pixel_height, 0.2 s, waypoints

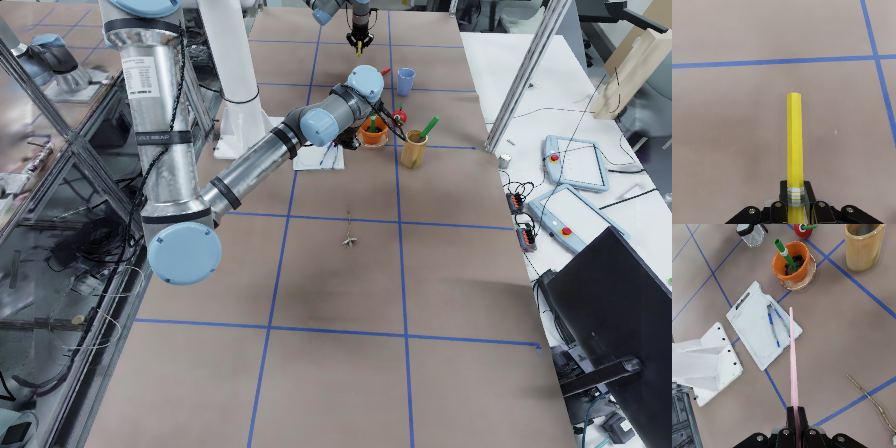R 1 705 787, -21 89 41, 70 42 -57, 7. L 118 932 1715, 3 97 25, 99 0 -11, 20. Camera 1006, 0 82 57, 100 0 0

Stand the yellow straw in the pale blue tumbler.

R336142302499500500493 L359046134500501500480
